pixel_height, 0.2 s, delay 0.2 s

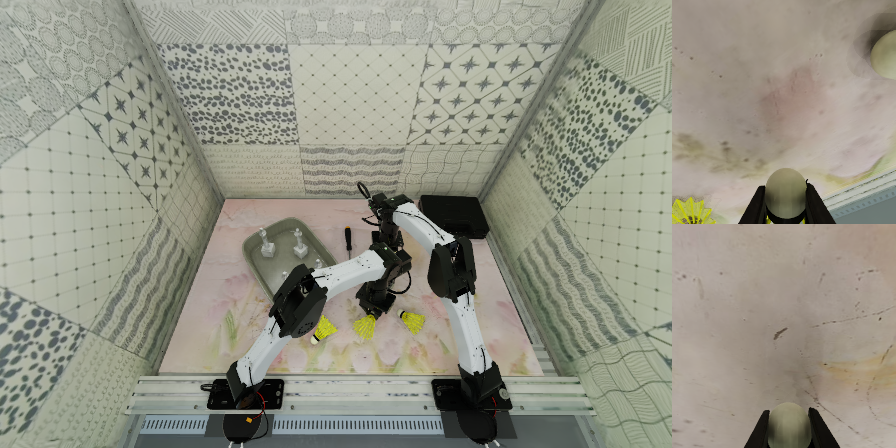R 169 810 536, -1 100 -1, 100 1 3, 24. L 111 808 308, 0 97 -26, 83 -14 -54, 24. Camera 863, 0 77 64, 100 1 0

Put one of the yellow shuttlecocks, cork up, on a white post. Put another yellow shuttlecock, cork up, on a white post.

R384252059500500499476 L373314063500499501476
